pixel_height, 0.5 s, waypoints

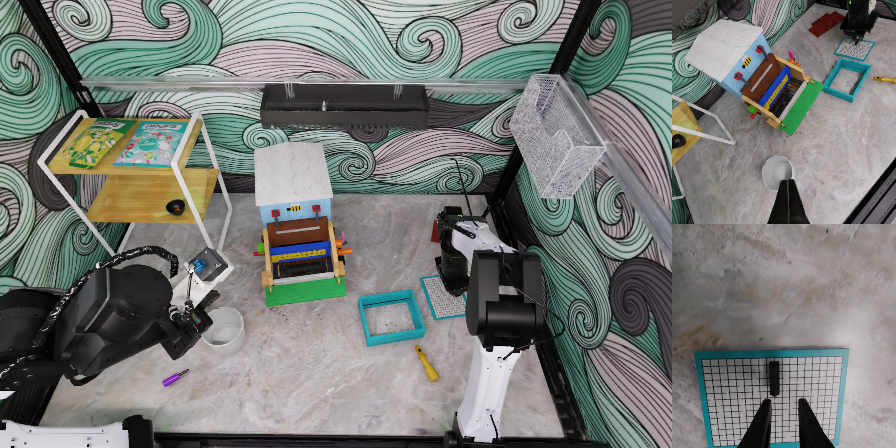R 299 846 499, 24 97 -1, 17 -6 -98, 19. L -187 503 285, 40 62 67, 66 31 -68, 0. Camera 885, 0 76 65, 100 0 0

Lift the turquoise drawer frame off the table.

R456282060508500500501 L212297382500500500500
